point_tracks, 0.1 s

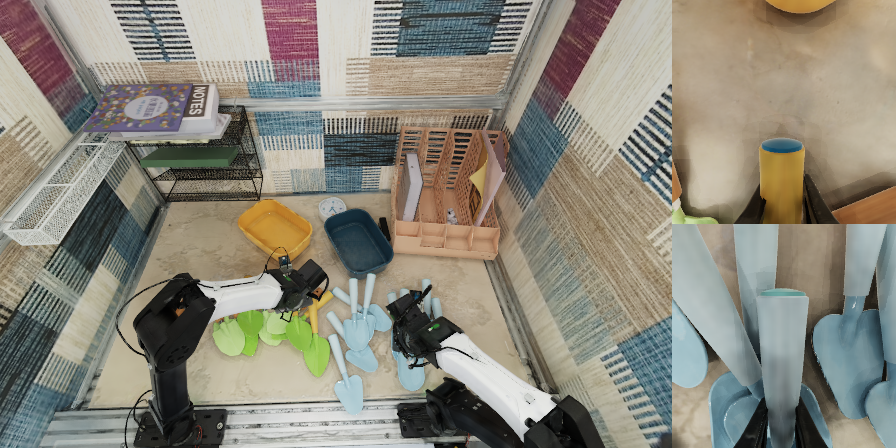R 195 300 845, 8 30 95, 99 8 -11, 19. L -128 216 944, -12 22 97, 96 -20 17, 23. Camera 882, -1 -64 -77
0: (417.4, 340.0, 0.731)
1: (402.4, 337.2, 0.847)
2: (417.5, 339.0, 0.842)
10: (292.1, 297.6, 0.827)
11: (299.7, 295.7, 0.947)
12: (285.2, 299.2, 0.940)

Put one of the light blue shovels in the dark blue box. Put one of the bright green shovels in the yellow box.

0: (422.8, 339.0, 0.702)
1: (410.9, 340.2, 0.814)
2: (418.9, 341.0, 0.812)
10: (289.4, 297.7, 0.824)
11: (292.6, 297.7, 0.941)
12: (285.9, 299.2, 0.938)
